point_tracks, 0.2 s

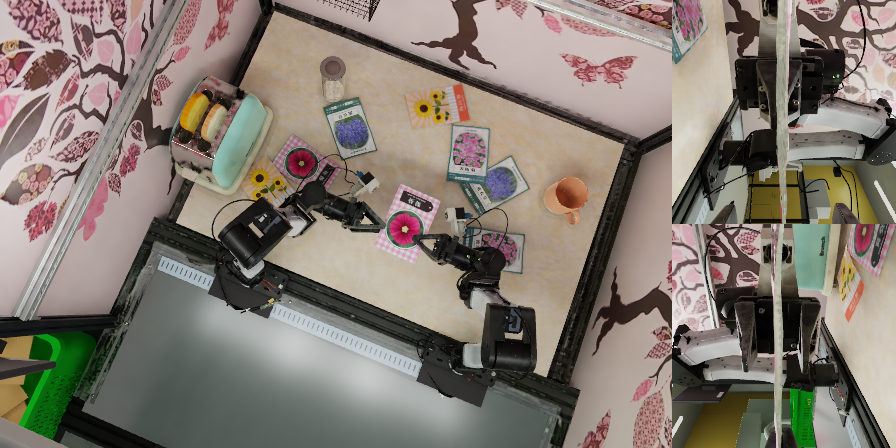R 201 38 1267, -93 -37 7, 0 17 98, 3. L 107 6 1267, 92 39 -7, -1 -17 -99, 49. Camera 1421, 0 -16 -99
0: (463.0, 257.4, 1.259)
1: (418.0, 238.5, 1.256)
2: (416.6, 239.8, 1.279)
10: (334.7, 207.6, 1.276)
11: (380.2, 224.3, 1.233)
12: (378.1, 228.9, 1.302)

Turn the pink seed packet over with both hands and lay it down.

0: (463.0, 257.4, 1.259)
1: (417.9, 238.6, 1.257)
2: (416.7, 239.8, 1.277)
10: (341.3, 209.2, 1.277)
11: (387.2, 225.3, 1.250)
12: (385.4, 228.1, 1.291)
